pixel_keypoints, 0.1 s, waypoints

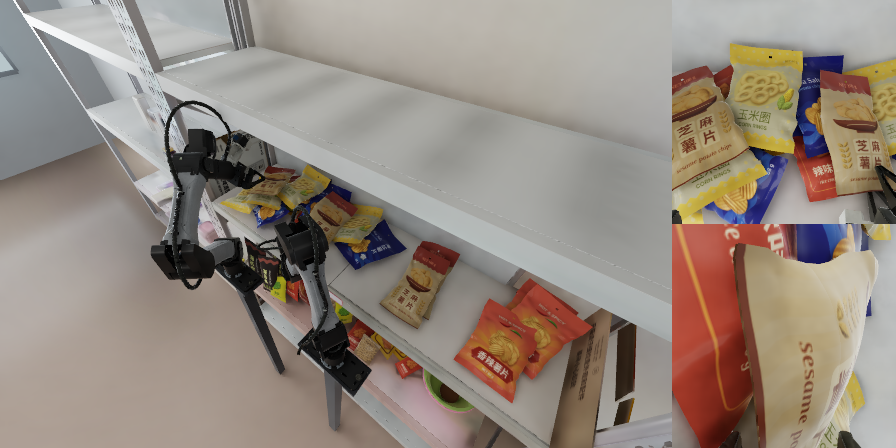R -84 58 1070, 37 -41 83, 30 -79 -53, 46. L -274 -167 912, 54 -8 84, 77 44 -45, 93. Camera 846, 0 -69 -72

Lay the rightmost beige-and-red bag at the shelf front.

R464546501476534504482511499 L385419500
